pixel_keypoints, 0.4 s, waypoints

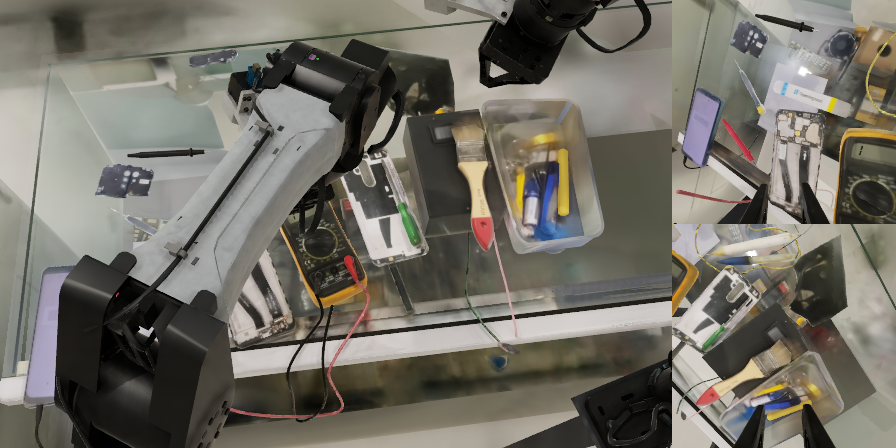R 171 -168 673, -20 25 95, 47 -82 32, 28. L -95 -24 685, -49 24 84, 81 -22 54, 25. Camera 740, 0 -43 -90

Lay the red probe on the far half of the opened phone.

R720158489650277493666232490 L361384448370450463332484464
